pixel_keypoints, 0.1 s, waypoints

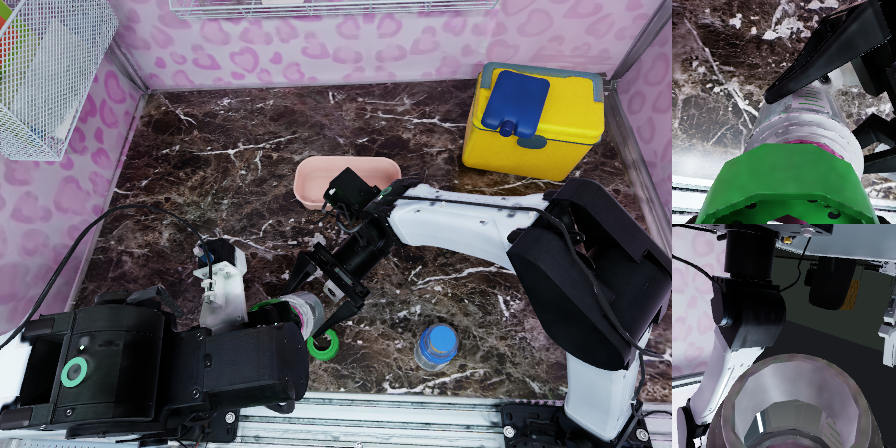R -47 126 559, -70 71 -10, 70 67 -24, 66. L -82 131 479, 24 3 97, 93 -30 -23, 68. Camera 699, -8 -46 -88

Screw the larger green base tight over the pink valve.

R525542499457614492478648509 L384701500455654508420667490
